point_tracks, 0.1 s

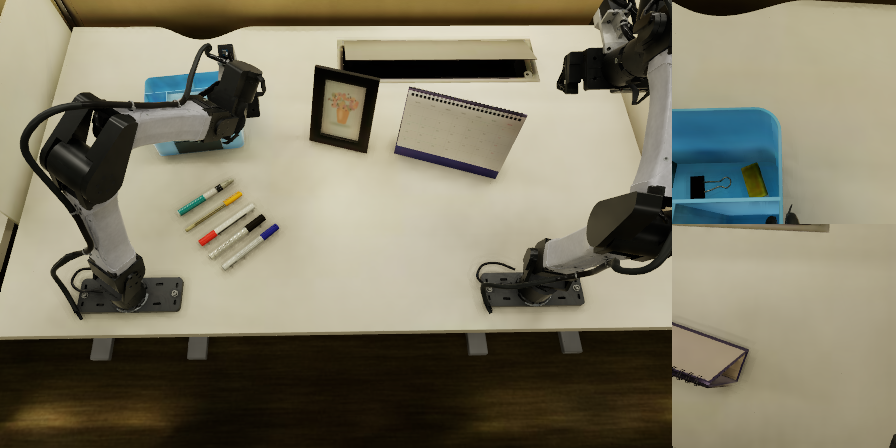R 436 -244 865, -1 -4 100, 100 -4 1, 92. L -220 -287 1100, -11 -49 87, 99 -11 7, 2. Camera 972, 1 -42 -91
0: (630.9, 62.5, 0.745)
1: (556.8, 83.5, 0.864)
2: (621.2, 81.3, 0.866)
10: (232.2, 108.9, 0.996)
11: (240.9, 92.7, 1.101)
12: (230.7, 93.6, 1.100)

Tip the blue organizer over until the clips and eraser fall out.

0: (630.9, 62.6, 0.745)
1: (556.8, 83.5, 0.864)
2: (621.2, 81.2, 0.866)
10: (229.2, 94.7, 0.962)
11: (239.3, 80.5, 1.067)
12: (229.9, 81.4, 1.067)
